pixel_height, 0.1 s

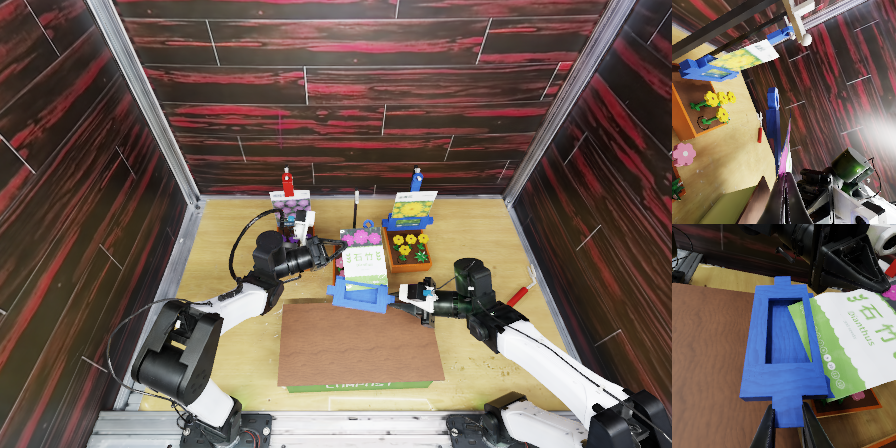R 133 720 355, -90 37 25, 15 -29 95, 20. L 14 670 476, 92 3 39, 18 -91 -37, 3. Camera 914, 0 78 63, 100 0 0

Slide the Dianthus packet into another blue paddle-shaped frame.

R394299197502501500488 L346256234494511501497
